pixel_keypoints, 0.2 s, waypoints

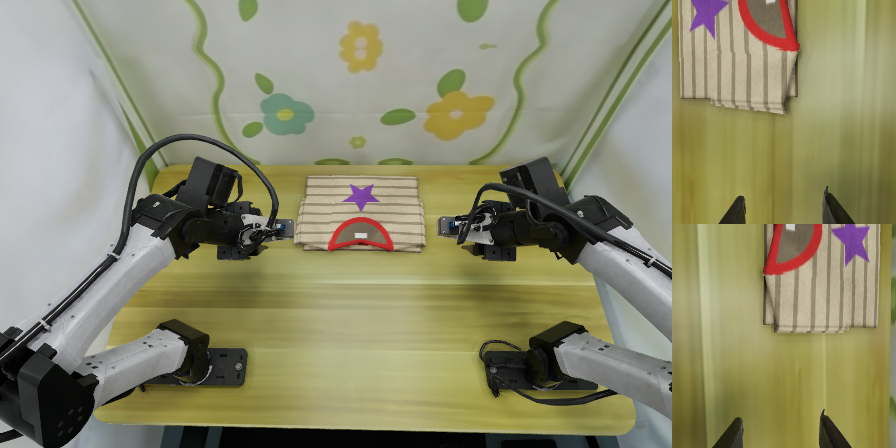R 248 21 779, -36 10 93, 4 -99 12, 40. L -142 22 793, 42 13 90, 0 99 -15, 39. Camera 837, -2 -51 -86

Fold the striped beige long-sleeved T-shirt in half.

R679504500630537497629495498 L385501497427540494429490496
